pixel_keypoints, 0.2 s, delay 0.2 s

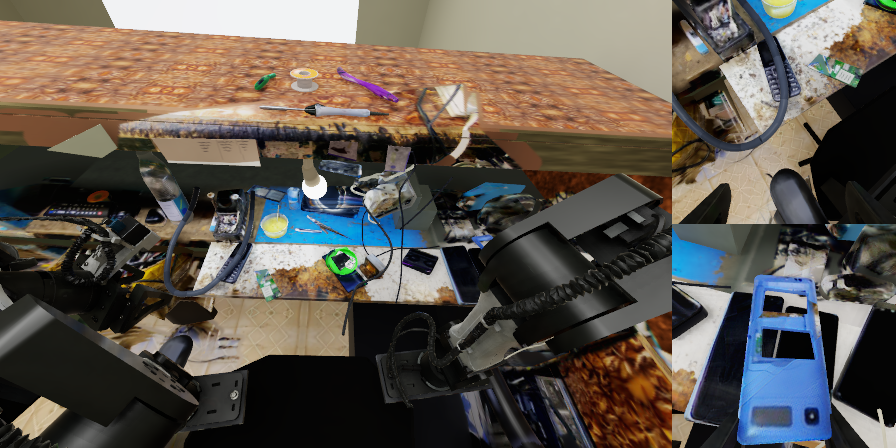R 384 104 550, -12 -2 99, 97 -20 12, 49. L -315 106 429, 29 16 94, 84 44 -33, 74. Camera 553, 5 -66 -75

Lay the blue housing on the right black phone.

R717626590660583571683582561 L222604500334616498299571502
